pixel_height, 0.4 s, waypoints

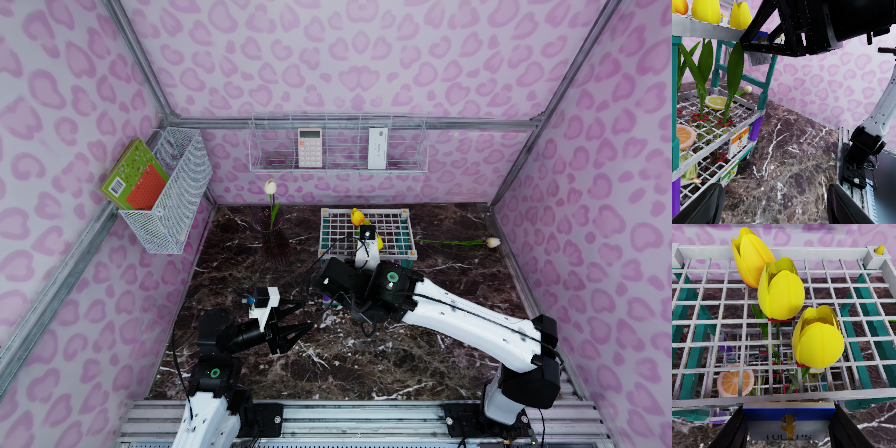R 65 580 357, 10 57 82, 100 -5 -8, 49. L -81 641 258, 93 2 35, 35 -27 -90, 63. Camera 886, -1 77 63, 100 1 0

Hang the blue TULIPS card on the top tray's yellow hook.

R368264308500499501495 L304315246500500500501
